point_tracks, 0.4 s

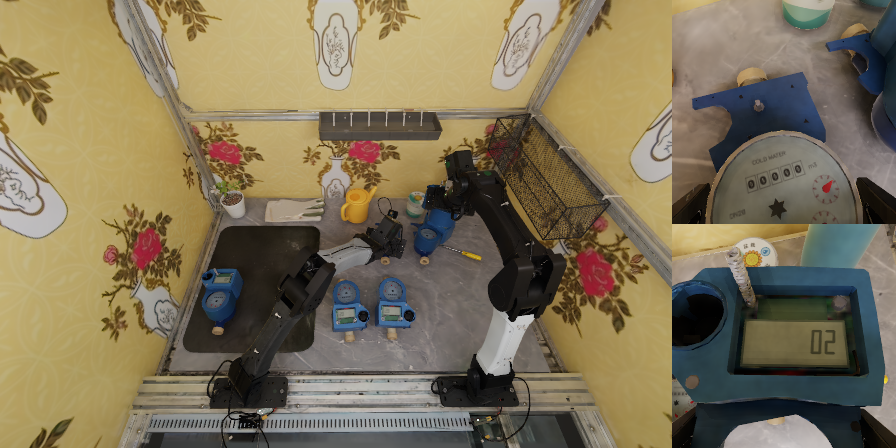R 344 -56 882, 10 16 98, 98 16 -13, 86. L 188 60 1016, 35 -6 93, 89 32 -32, 88. Camera 883, -1 -65 -76
0: (457.0, 196.8, 0.764)
1: (427.6, 203.8, 0.889)
2: (461.9, 209.0, 0.875)
10: (381.0, 244.7, 0.904)
11: (401.9, 245.3, 0.999)
12: (373.7, 235.4, 1.033)

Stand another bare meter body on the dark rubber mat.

0: (457.0, 196.8, 0.764)
1: (429.9, 204.2, 0.888)
2: (459.4, 208.6, 0.876)
10: (381.2, 244.3, 0.901)
11: (398.0, 243.5, 1.001)
12: (377.6, 236.4, 1.026)
